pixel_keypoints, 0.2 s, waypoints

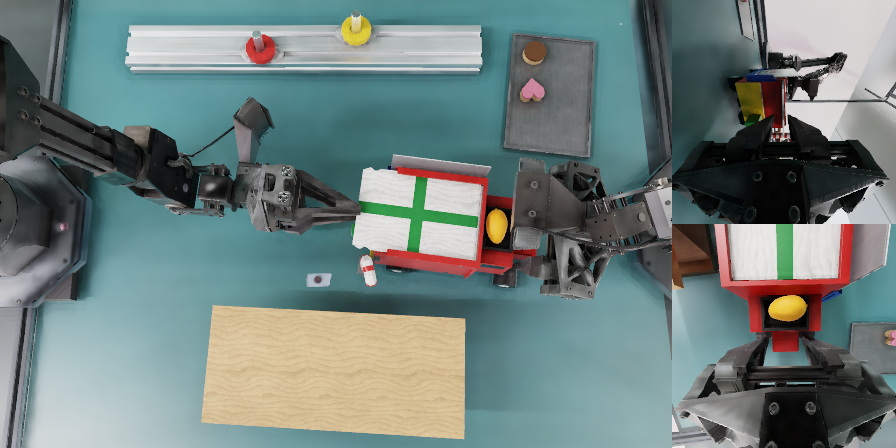R 233 21 755, -36 15 92, 14 -97 22, 58. L 17 -18 714, 99 10 -6, -3 -23 -97, 21. Camera 796, -4 -23 -97

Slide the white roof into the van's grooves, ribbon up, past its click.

R757504500683574499687478501 L386450481486456477489471484
